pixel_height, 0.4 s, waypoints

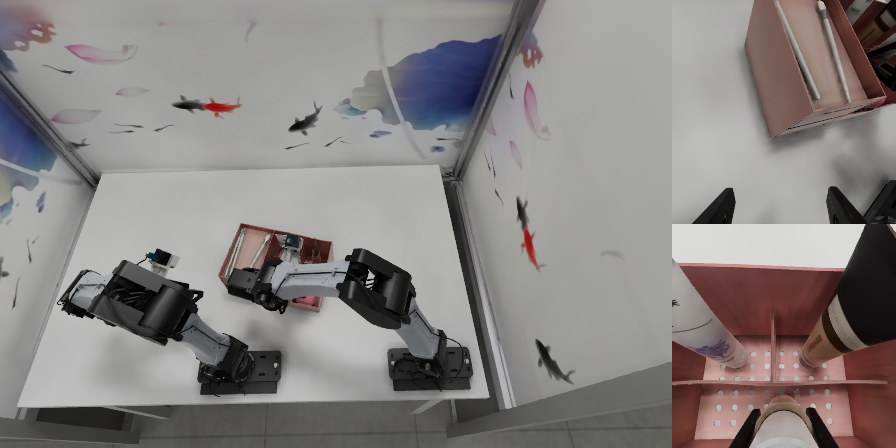R -118 914 415, 18 73 66, 97 -2 -24, 30. L -372 876 346, 60 64 47, 79 -38 -49, 60. Camera 990, -2 85 52, 100 2 0

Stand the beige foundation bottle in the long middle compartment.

R297272064500500502496 L191291113
